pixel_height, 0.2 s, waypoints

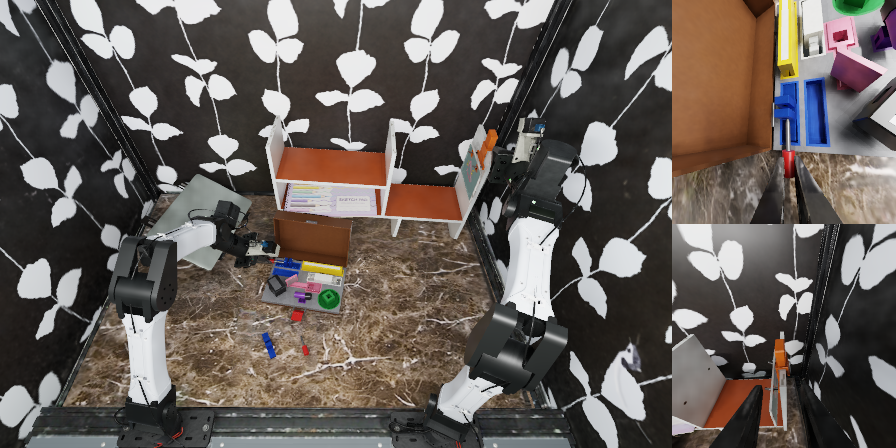R 395 472 622, 7 16 98, 100 1 -8, 39. L -193 846 571, 65 75 12, -14 27 -95, 12. Camera 882, 1 76 65, 100 -2 0

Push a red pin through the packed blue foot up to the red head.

R505151410500500500501 L272260037500503499488
